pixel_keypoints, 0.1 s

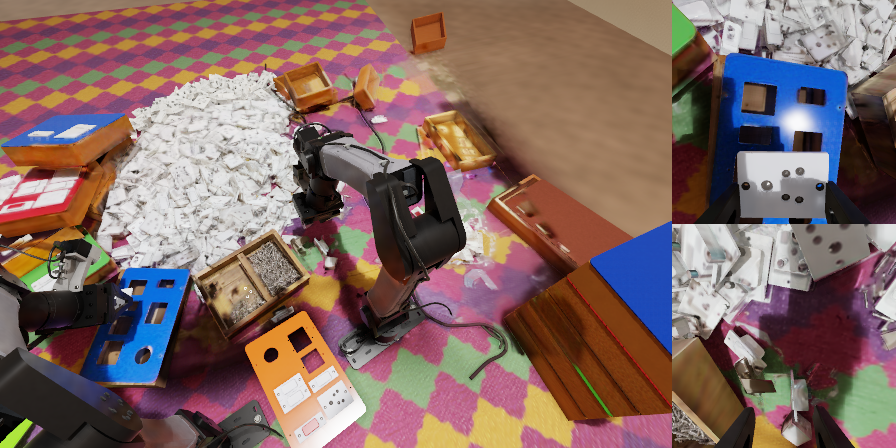R -56 -8 759, -21 50 84, 87 -29 40, 43. L -426 151 591, 10 17 98, 98 -16 -8, 57. Camera 707, 0 -57 -82

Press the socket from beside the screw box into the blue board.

R488459502474514499493501494 L213642508286636509254637500
